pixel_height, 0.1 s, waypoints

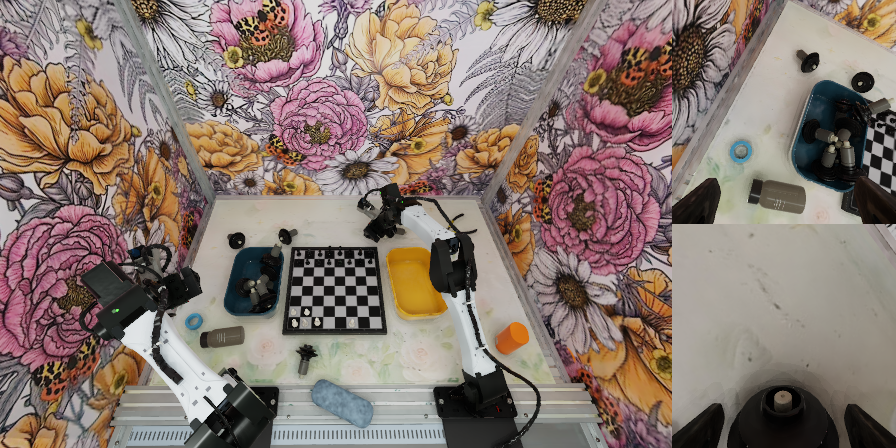R 147 856 700, -33 86 40, 59 -14 79, 87. L -375 632 334, -9 72 69, 91 -22 35, 92. Camera 887, 1 77 64, 100 -1 0

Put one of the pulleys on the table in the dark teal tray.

R373227031500500499441 L178285256500500500500
